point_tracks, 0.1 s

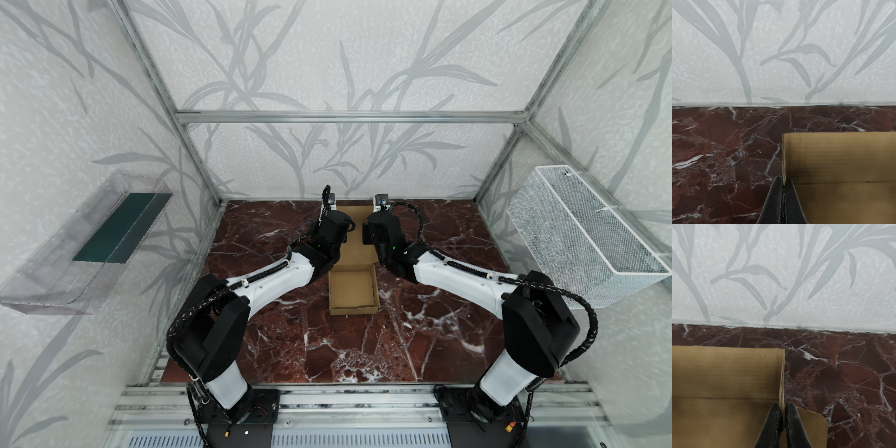R 123 -11 777, -4 -45 89, 100 -5 2, 1. L -23 -16 772, -3 -48 88, 100 0 3, 1. Camera 798, 0 -64 -77
0: (383.4, 240.0, 0.670)
1: (372.1, 220.5, 0.777)
2: (378.9, 220.2, 0.777)
10: (328.8, 239.6, 0.667)
11: (332.1, 218.8, 0.773)
12: (325.1, 218.8, 0.772)

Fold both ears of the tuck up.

0: (382.3, 239.9, 0.667)
1: (372.7, 219.9, 0.774)
2: (379.2, 219.7, 0.773)
10: (330.1, 241.2, 0.671)
11: (330.9, 220.9, 0.778)
12: (324.5, 221.1, 0.776)
